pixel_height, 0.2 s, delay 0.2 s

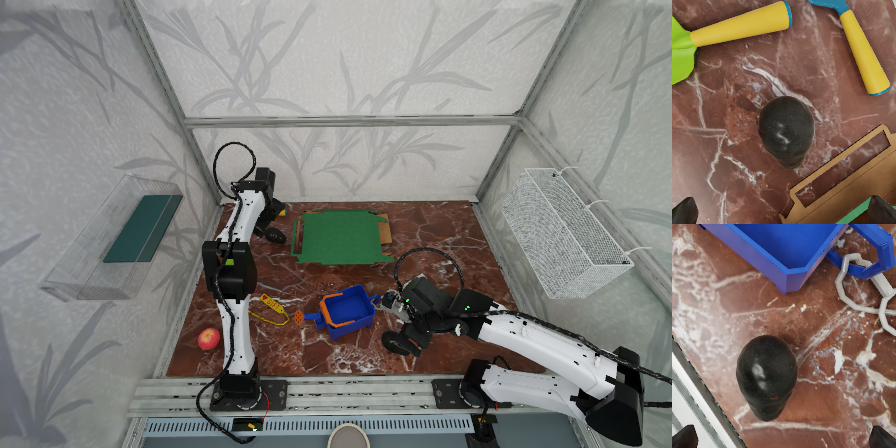R 185 757 270, -30 94 19, 51 -1 86, 94. L -249 739 635, -16 93 33, 50 -21 84, 94. Camera 882, 0 76 65, 100 1 0

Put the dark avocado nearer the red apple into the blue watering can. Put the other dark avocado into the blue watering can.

R405338095496501497500 L269223128490489486500
